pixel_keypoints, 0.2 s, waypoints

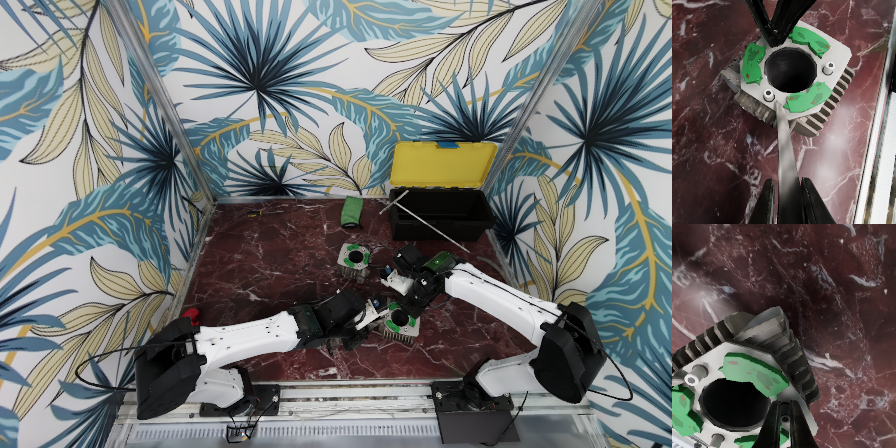R 206 238 802, -8 57 81, 68 -57 47, 7. L 82 276 753, 61 29 73, 38 71 -60, 17. Camera 880, 1 -62 -78

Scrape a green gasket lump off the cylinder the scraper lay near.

R585601502570627504573621499 L503651500532658507528647494
